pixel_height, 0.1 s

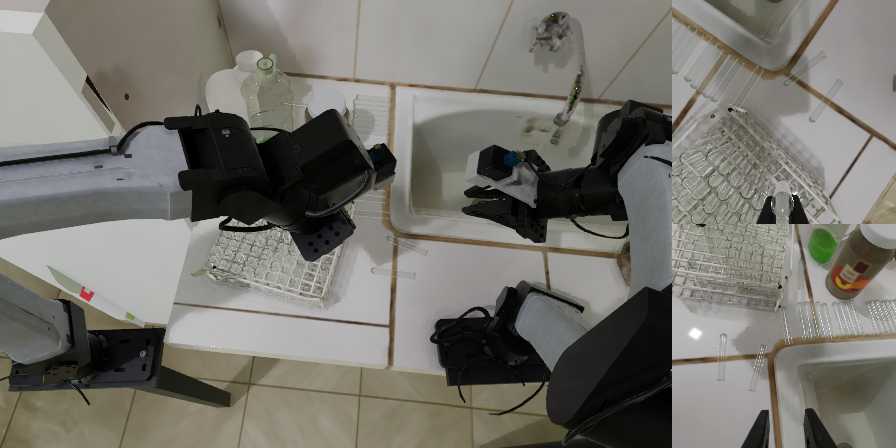R 196 531 286, -70 67 26, 22 -15 97, 23. L 7 533 251, 38 90 22, 48 1 -87, 10. Camera 685, 1 90 43, 100 -1 0

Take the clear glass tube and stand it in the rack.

R472210149495500501500 L333229144498501502490
